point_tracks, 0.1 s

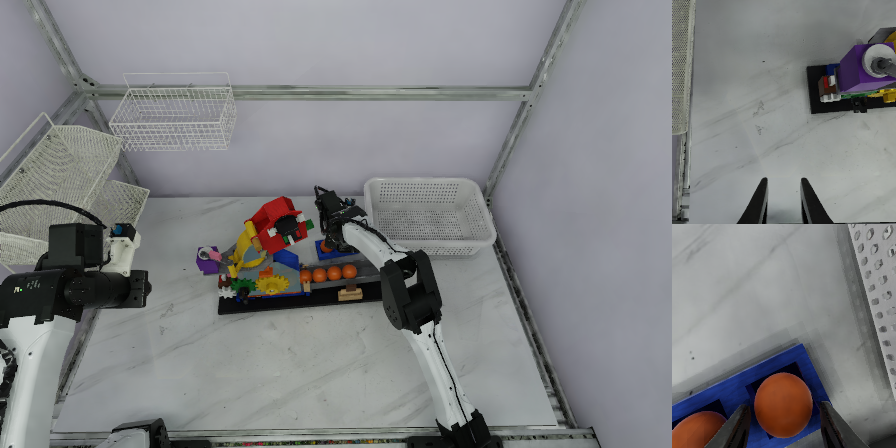R 32 56 1079, 13 21 97, 98 13 -15, 49. L -379 125 706, -2 16 99, 100 -1 2, 21. Camera 891, 1 -65 -76
0: (342.5, 235.6, 0.963)
1: (335.5, 241.4, 1.085)
2: (358.4, 244.5, 1.074)
10: (102.1, 289.6, 0.587)
11: (151.2, 288.4, 0.706)
12: (129.7, 288.5, 0.705)

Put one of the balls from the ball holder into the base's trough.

0: (342.7, 234.4, 0.966)
1: (335.3, 240.0, 1.088)
2: (358.4, 243.2, 1.077)
10: (102.2, 289.7, 0.587)
11: (151.1, 288.4, 0.706)
12: (129.8, 288.6, 0.705)
